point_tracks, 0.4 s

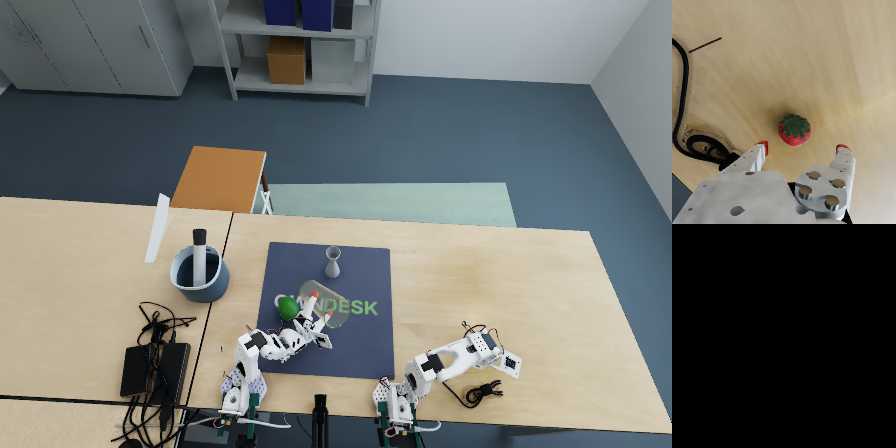R 357 335 888, 16 53 83, 44 -80 42, 54. L -25 229 925, 78 -48 40, 28 84 47, 71. Camera 971, 3 -55 -83
0: (485.3, 344.0, 0.788)
1: (472.0, 369.6, 0.872)
2: (479.8, 341.7, 0.903)
10: (288.7, 338.0, 0.877)
11: (331.3, 322.3, 0.946)
12: (321.4, 297.8, 0.903)

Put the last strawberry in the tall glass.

0: (483.3, 345.0, 0.813)
1: (471.1, 369.9, 0.897)
2: (478.5, 342.3, 0.929)
10: (288.8, 338.1, 0.877)
11: (329.2, 317.1, 0.936)
12: (323.8, 303.6, 0.913)
